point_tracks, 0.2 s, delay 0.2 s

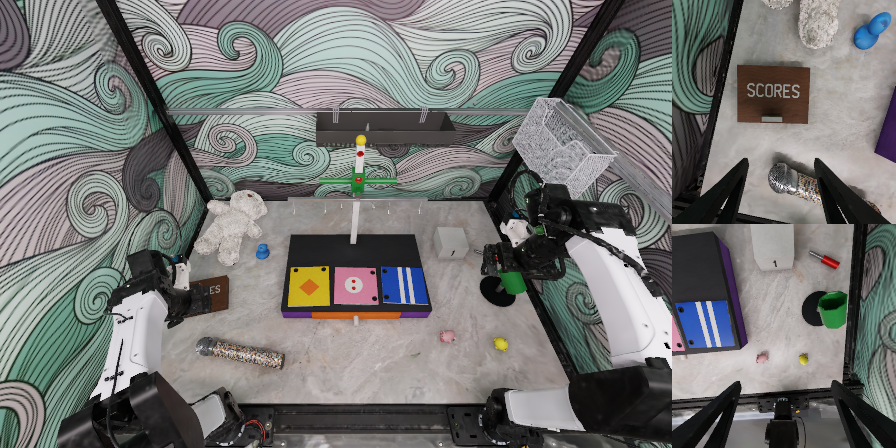R 393 111 638, 2 49 87, 100 7 -6, 97. L -364 207 708, -7 33 94, 97 -21 15, 68. Camera 792, 0 -65 -76
0: (537.3, 250.8, 0.533)
1: (479.2, 269.6, 0.641)
2: (531.2, 273.7, 0.634)
10: (172.2, 301.2, 0.595)
11: (212.5, 299.9, 0.714)
12: (177.0, 308.5, 0.701)

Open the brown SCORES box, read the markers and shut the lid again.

0: (537.4, 250.9, 0.533)
1: (479.3, 269.7, 0.641)
2: (531.2, 273.8, 0.634)
10: (171.4, 309.6, 0.611)
11: (208.4, 301.5, 0.734)
12: (177.5, 308.1, 0.723)
